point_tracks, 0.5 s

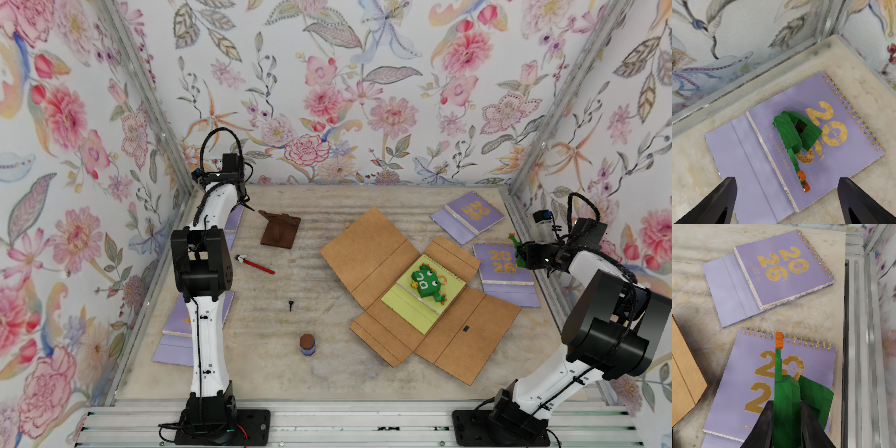R 520 70 947, -12 -10 99, 99 -11 11, 17. L -365 -47 1036, -56 19 80, 55 -64 54, 71. Camera 878, 1 -64 -77
0: (556.6, 257.7, 0.829)
1: (517.6, 250.0, 0.945)
2: (529.8, 248.4, 0.949)
10: (227.5, 198.5, 0.939)
11: (226.2, 199.5, 1.060)
12: (204.0, 217.9, 1.011)

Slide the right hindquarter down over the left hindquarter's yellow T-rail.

0: (556.7, 257.7, 0.829)
1: (520.4, 249.7, 0.946)
2: (527.1, 248.8, 0.949)
10: (223.4, 200.1, 0.968)
11: (220.5, 201.7, 1.086)
12: (200.2, 220.4, 1.036)
